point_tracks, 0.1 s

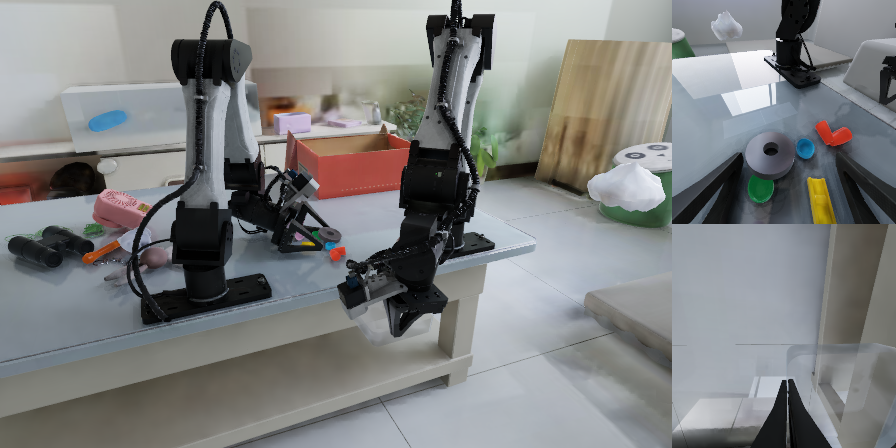R 95 163 682, -19 90 40, -39 -45 81, 2. L -31 25 906, 93 36 0, -13 34 -93, 94. Camera 396, 0 -92 -39
0: (418.1, 262.4, 0.634)
1: (400.9, 333.6, 0.673)
2: (393.8, 324.5, 0.691)
10: (266.5, 214.9, 0.906)
11: (316.1, 246.8, 0.853)
12: (325.1, 226.6, 0.959)

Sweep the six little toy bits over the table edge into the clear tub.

0: (418.1, 262.4, 0.634)
1: (400.6, 333.2, 0.674)
2: (394.1, 324.9, 0.690)
10: (268.0, 216.9, 0.912)
11: (317.0, 249.8, 0.861)
12: (326.2, 228.1, 0.966)
